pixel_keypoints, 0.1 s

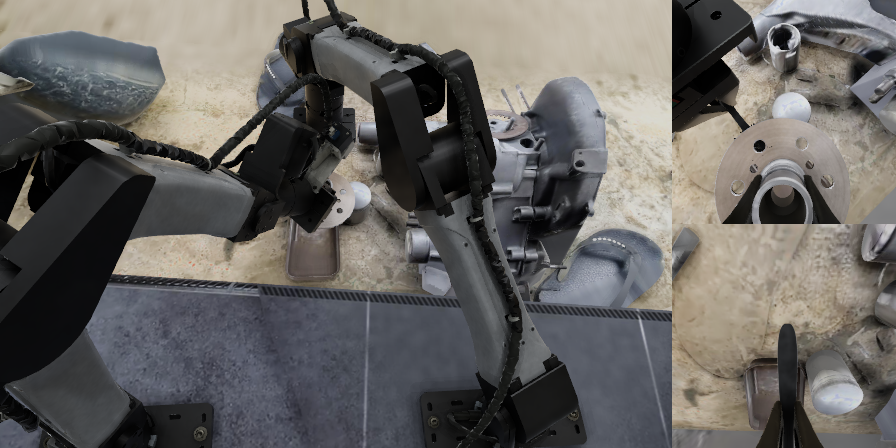R -21 -122 781, -3 47 88, 100 0 3, 10. L -22 -49 693, 39 -9 92, 74 62 -25, 30. Camera 775, 3 -41 -91

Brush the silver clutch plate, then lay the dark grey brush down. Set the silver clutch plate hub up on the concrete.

R474324464469395471481394471 L448458501490461507481450496
